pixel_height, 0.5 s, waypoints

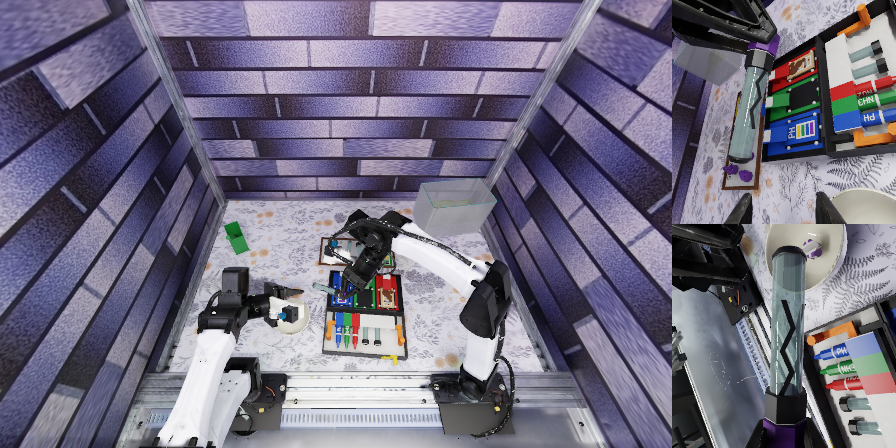R 27 680 329, -50 77 -40, 40 62 67, 21. L -100 702 323, 81 45 37, -2 65 -76, 38. Camera 886, 0 76 65, 100 0 0

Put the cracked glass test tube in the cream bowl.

R346294206500500500489 L307291206518523497501
